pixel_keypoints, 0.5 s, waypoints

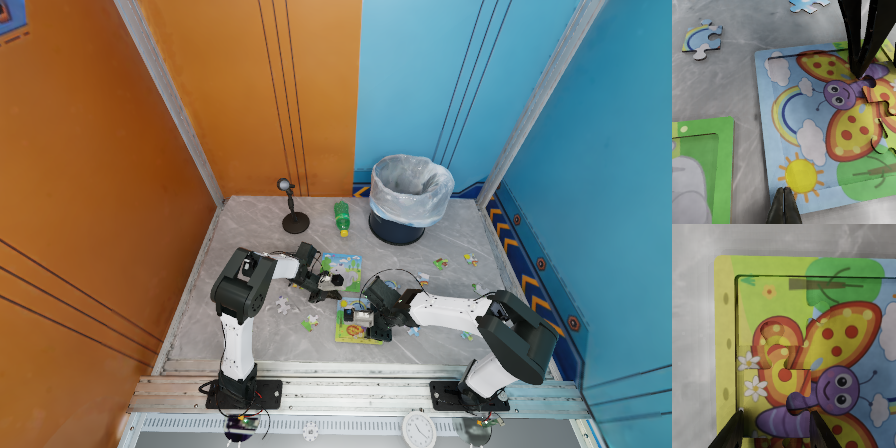R 99 330 863, -36 57 74, 8 -77 63, 39. L 8 248 935, 79 52 33, -24 75 -62, 0. Camera 897, -1 -64 -77

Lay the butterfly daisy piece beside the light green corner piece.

R550638495529669496529646490 L473588507501617507502609508
